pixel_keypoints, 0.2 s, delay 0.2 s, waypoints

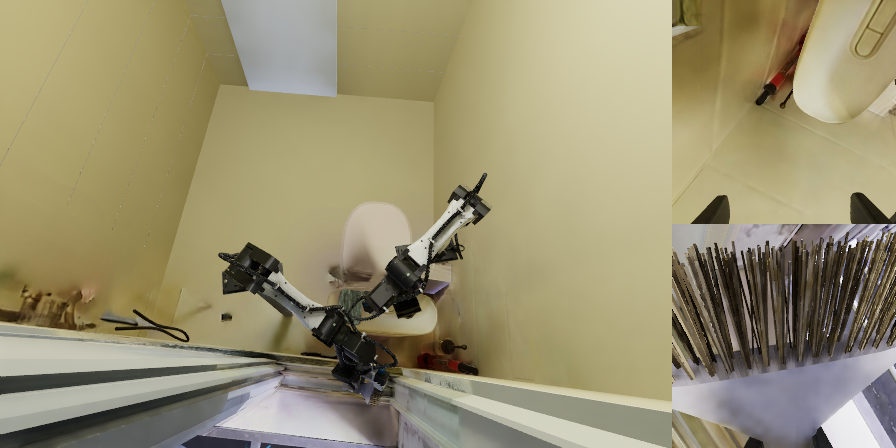R 62 456 959, 26 91 33, -57 42 -70, 21. L 204 241 1005, 26 60 76, -22 -73 65, 62. Camera 1189, 0 -36 -93

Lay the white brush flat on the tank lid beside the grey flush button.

R512694527526740514522747530 L541586559553602540550634550
